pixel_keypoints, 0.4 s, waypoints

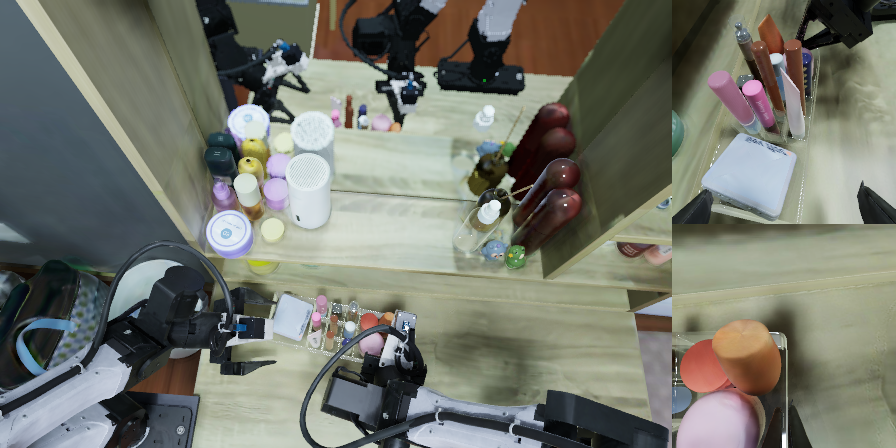R 99 219 849, 12 -31 94, 98 19 -7, 3. L -113 182 813, 83 16 53, -1 96 -27, 91. Camera 896, 1 -40 -92

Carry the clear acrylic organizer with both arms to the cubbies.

R557750491549680491559683492 L364656500432715499435610501
